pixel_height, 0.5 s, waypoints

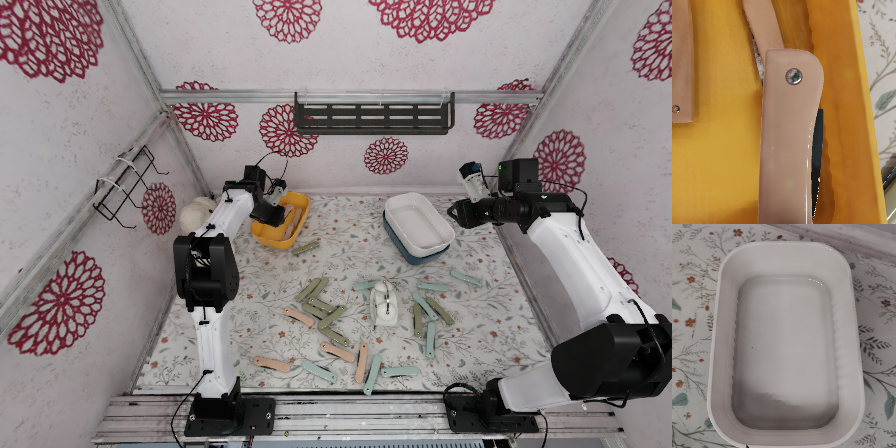R 323 521 484, -25 71 65, 93 0 36, 35. L -188 685 588, 23 89 39, 91 -5 -42, 22. Camera 792, 0 77 64, 100 -1 0

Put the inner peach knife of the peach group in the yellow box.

R457210271500500500501 L286213056507482497478
